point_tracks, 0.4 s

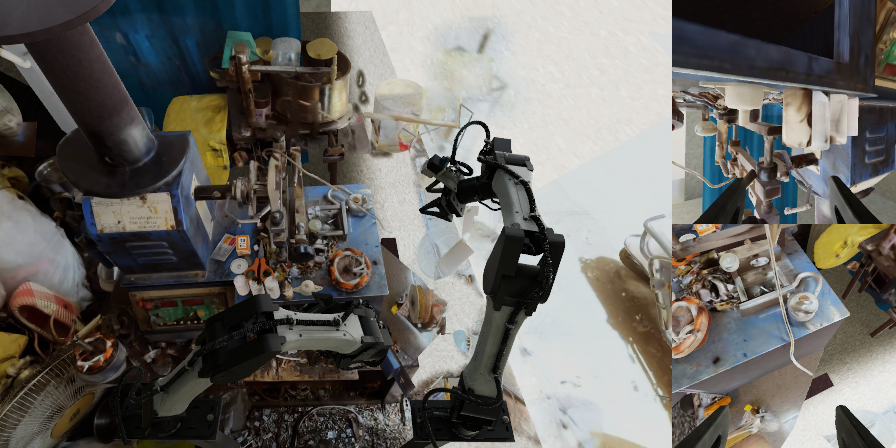R 226 -60 983, -72 15 68, 35 -76 54, 68. L -73 183 917, -51 -37 78, -82 48 -31, 54. Camera 933, 2 -57 -82
0: (474.0, 189.6, 0.902)
1: (423.3, 212.8, 0.959)
2: (431.5, 186.9, 1.007)
10: (330.4, 333.7, 0.823)
11: (290.6, 312.1, 0.905)
12: (318.0, 294.7, 0.928)

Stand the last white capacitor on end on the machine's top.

0: (474.0, 189.6, 0.902)
1: (423.3, 212.8, 0.959)
2: (431.4, 187.0, 1.007)
10: (333.2, 336.1, 0.787)
11: (295.0, 313.5, 0.877)
12: (323.7, 295.0, 0.895)
